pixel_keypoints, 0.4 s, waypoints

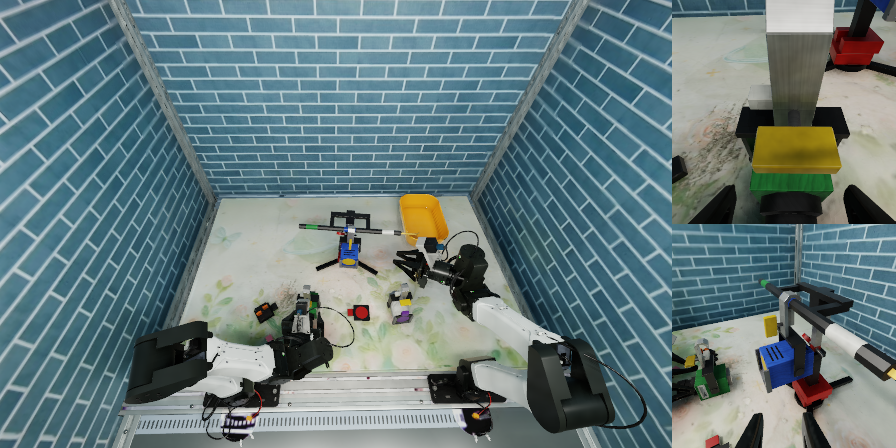R 180 98 785, -90 -27 35, 43 -70 57, 27. L -90 278 840, 6 -43 90, 100 4 -5, 73. Camera 877, 1 -64 -77

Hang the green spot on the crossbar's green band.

R606572500560561500565542500 L465683505488636505455633505
